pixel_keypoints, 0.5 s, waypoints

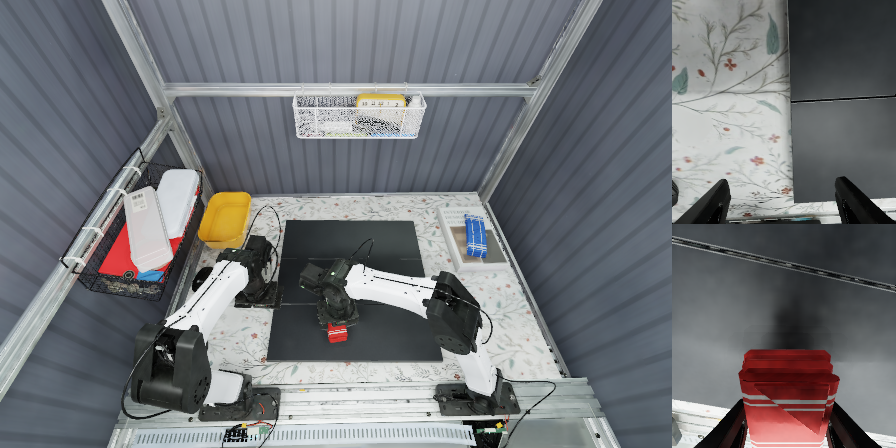R 0 286 826, -5 70 71, 98 -10 16, 51. L -207 230 827, 0 60 80, 100 4 -3, 76. Camera 887, 1 -63 -78

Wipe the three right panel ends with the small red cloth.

R491619536482645548503644534 L410593489438622490402623485
